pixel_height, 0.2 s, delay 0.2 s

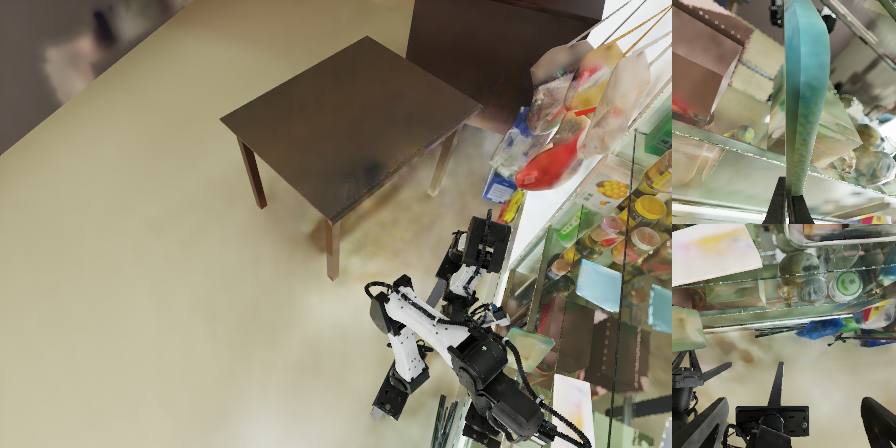R 331 900 86, 39 89 -24, -52 -1 -86, 94. L 482 1171 301, 80 22 -55, -37 -55 -75, 2. Camera 1315, 0 85 53, 100 0 0

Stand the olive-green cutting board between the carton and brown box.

R496420416 L501353131515501495498
